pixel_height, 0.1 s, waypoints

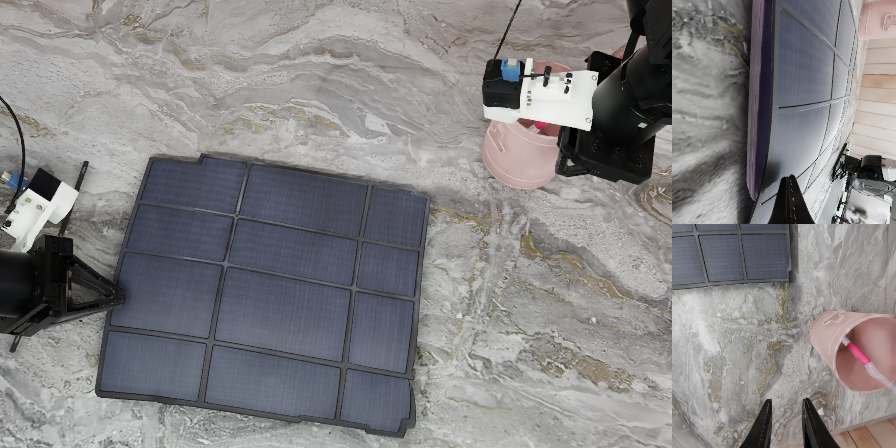R 256 666 405, -17 98 13, 22 -9 97, 22. L -165 803 311, 80 58 12, 58 -81 3, 0. Camera 848, 6 90 44, 100 -7 0

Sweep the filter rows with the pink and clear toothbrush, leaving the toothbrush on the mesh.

R574103200514473481501 L118274060511501493500
